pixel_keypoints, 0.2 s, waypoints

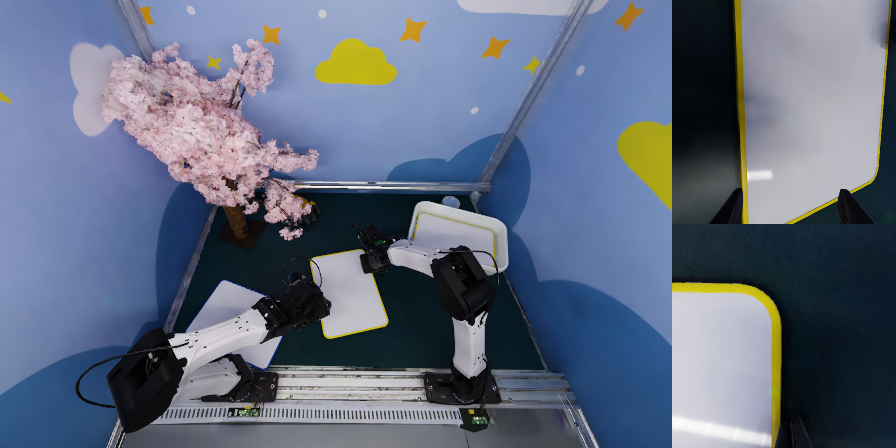R 132 151 1005, -5 31 95, 98 -19 11, 0. L -47 258 840, 42 17 89, 83 -47 -30, 56. Camera 888, 1 -63 -78

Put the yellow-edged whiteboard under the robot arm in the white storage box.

R544544481535554484541552483 L464632500496617499474633502
